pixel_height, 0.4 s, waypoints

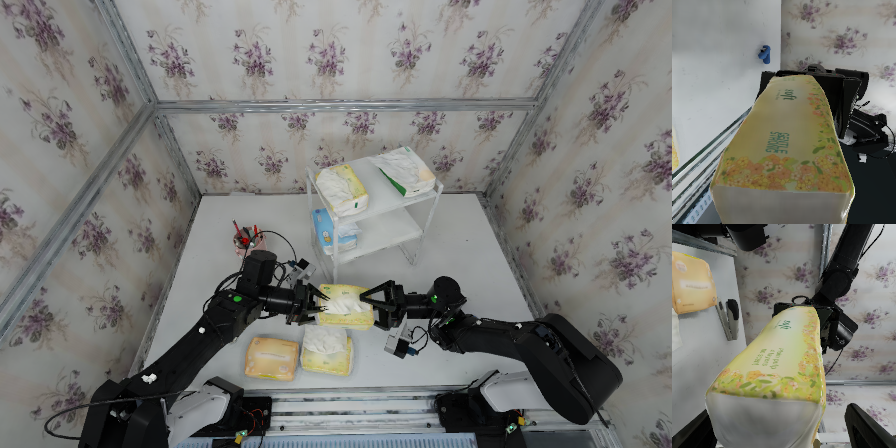R 72 679 312, -100 -2 -2, 2 -100 1, 88. L -10 668 303, 96 29 -3, 29 -96 3, 35. Camera 874, 1 77 64, 100 -1 0

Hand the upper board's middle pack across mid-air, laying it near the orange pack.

R380305201496502501499 L328307203502498501487
